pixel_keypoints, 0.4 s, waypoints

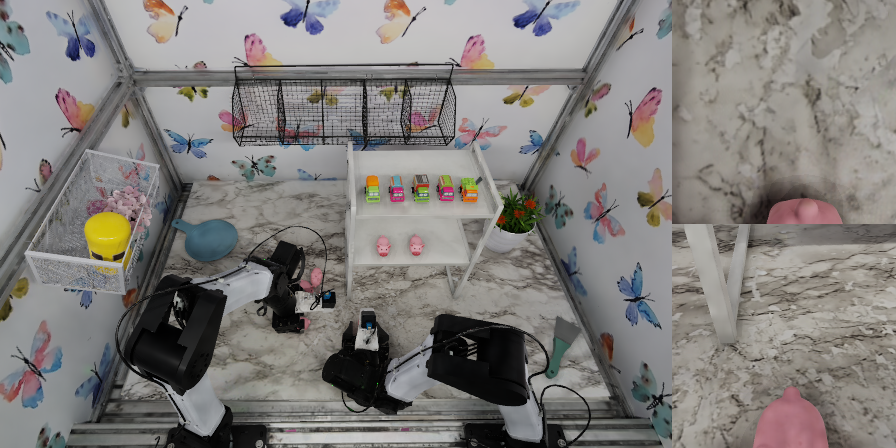R 68 251 893, 1 -50 87, 100 3 0, 55. L -89 236 902, 28 59 76, 5 78 -62, 48. Camera 872, 1 -63 -77

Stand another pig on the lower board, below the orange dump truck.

R531716508511654508544656507 L446614505464662510464632499
